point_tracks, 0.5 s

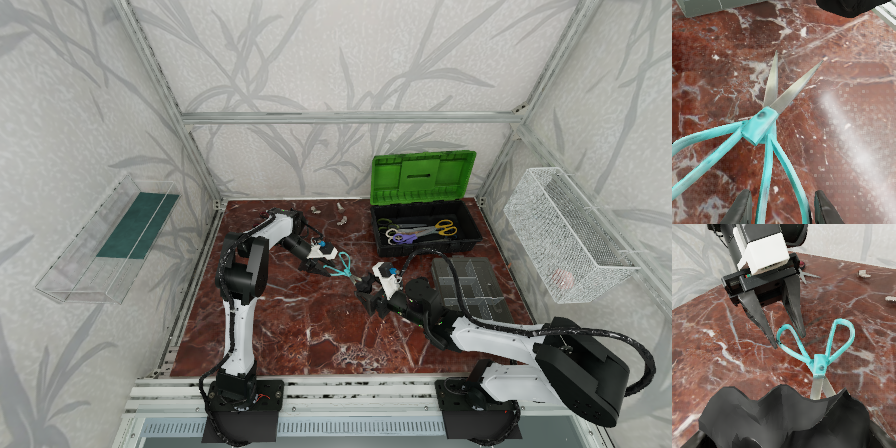R 88 178 793, -72 -26 64, 68 -45 57, 77. L -20 148 894, 77 59 24, -37 72 -59, 33. Camera 879, -1 -63 -77
0: (403.2, 304.8, 0.715)
1: (355.9, 296.1, 0.765)
2: (376.7, 276.5, 0.821)
10: (300.4, 248.5, 0.865)
11: (326.7, 276.5, 0.878)
12: (333.0, 263.1, 0.910)

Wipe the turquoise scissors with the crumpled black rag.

0: (403.6, 307.4, 0.716)
1: (360.9, 295.0, 0.778)
2: (373.0, 283.6, 0.811)
10: (300.4, 248.5, 0.865)
11: (328.7, 272.2, 0.888)
12: (331.1, 267.2, 0.900)
